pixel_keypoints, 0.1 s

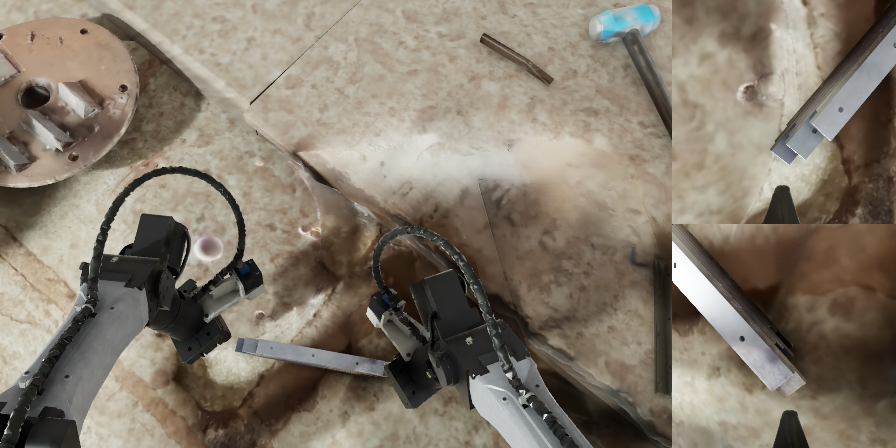R 89 211 832, -34 33 88, 78 -42 46, 0. L -162 161 848, 37 41 83, 53 65 -55, 0. Camera 904, 0 -38 -93

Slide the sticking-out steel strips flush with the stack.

R606705509564721514577715511 L337634509384673514375662512
